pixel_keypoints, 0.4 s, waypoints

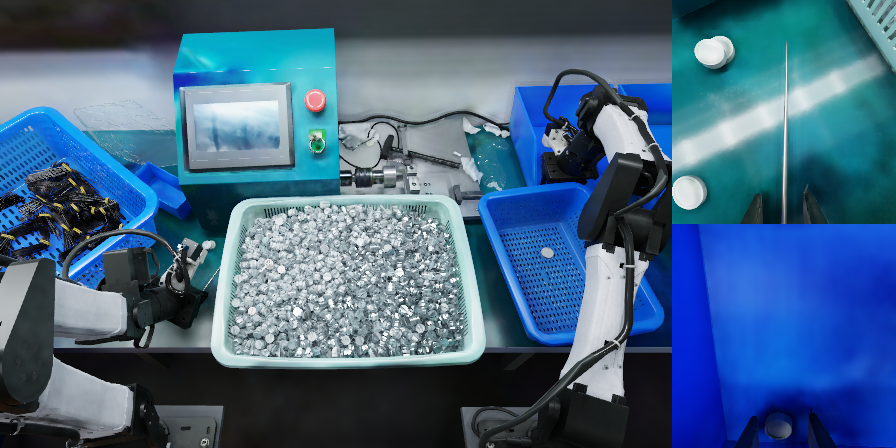R 473 -80 947, -2 45 89, 100 -3 4, 27. L -269 135 832, 27 -1 96, 90 35 -25, 23. Camera 779, -2 -54 -84

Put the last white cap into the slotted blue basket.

R740401505703449504720449504 L321622501372614500352599502
